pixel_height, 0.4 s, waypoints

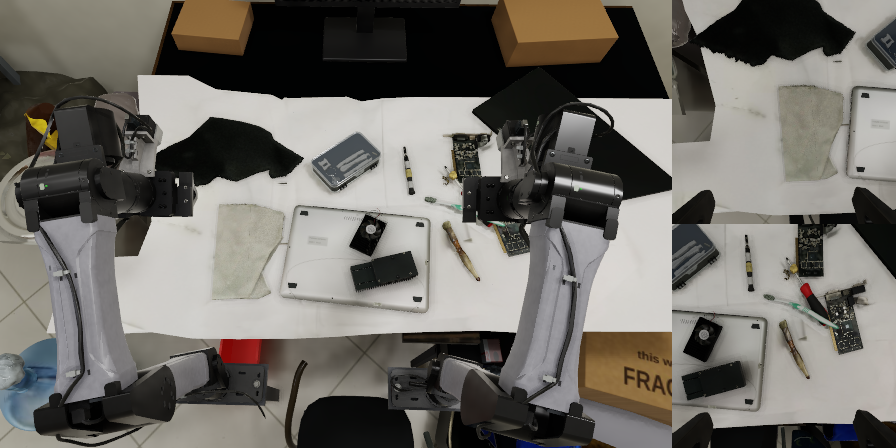R 258 597 312, 2 90 44, 100 -1 -2, 92. L -290 595 325, 3 89 46, 100 -2 -2, 92. Camera 899, -1 91 41, 100 1 0

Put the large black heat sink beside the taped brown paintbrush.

R486207285496511503500 L182198276494501500484
